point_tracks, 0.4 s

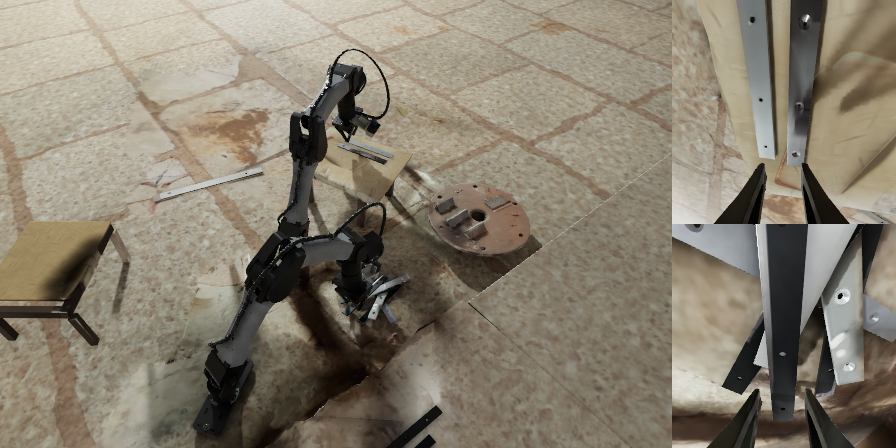R 50 229 1278, 7 77 64, 73 39 -55, 41. L 47 -300 1502, 11 58 80, -52 72 -45, 33. Camera 1112, 0 -69 -72
0: (351.4, 274.5, 1.202)
1: (345.6, 298.4, 1.295)
2: (361.4, 308.7, 1.261)
10: (346.5, 107.4, 1.406)
11: (345.7, 140.5, 1.491)
12: (353.6, 130.7, 1.514)

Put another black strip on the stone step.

0: (351.9, 275.7, 1.204)
1: (346.2, 299.3, 1.298)
2: (362.3, 309.7, 1.264)
10: (344.1, 101.0, 1.372)
11: (343.5, 133.2, 1.464)
12: (351.5, 122.5, 1.484)
